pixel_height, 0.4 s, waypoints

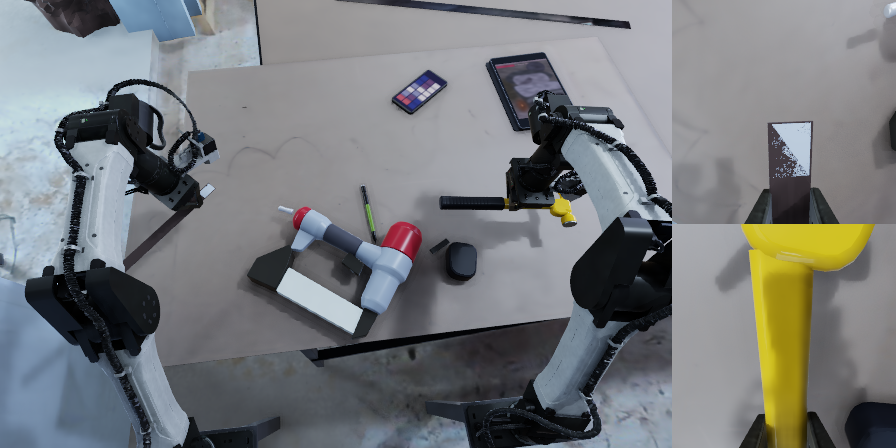R 363 698 368, 0 100 -1, -4 -1 -100, 23. L -300 648 354, 20 97 10, 77 -10 -63, 21. Camera 791, -2 91 42, 100 2 0

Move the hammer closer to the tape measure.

R514207091499465500477 L194200144500500500479
